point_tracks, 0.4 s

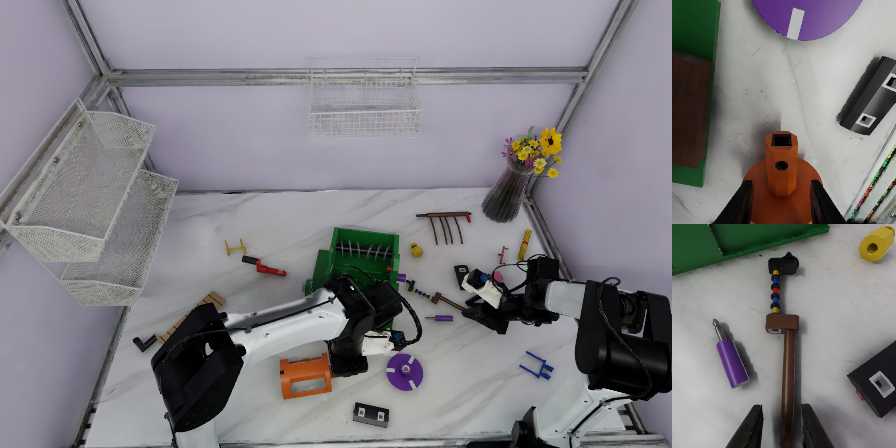R 322 204 938, -62 19 76, 49 -67 56, 25. L 19 285 800, -1 64 77, 16 76 -63, 41. Camera 878, 0 -64 -77
0: (517.8, 307.5, 0.847)
1: (466.4, 316.0, 0.925)
2: (471.8, 301.4, 0.951)
10: (347.0, 338.1, 0.708)
11: (347.8, 377.1, 0.781)
12: (342.8, 348.0, 0.819)

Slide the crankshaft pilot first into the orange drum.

0: (518.5, 305.7, 0.846)
1: (466.2, 313.8, 0.923)
2: (471.6, 298.7, 0.949)
10: (346.9, 338.2, 0.708)
11: (347.9, 377.2, 0.781)
12: (342.7, 347.8, 0.820)
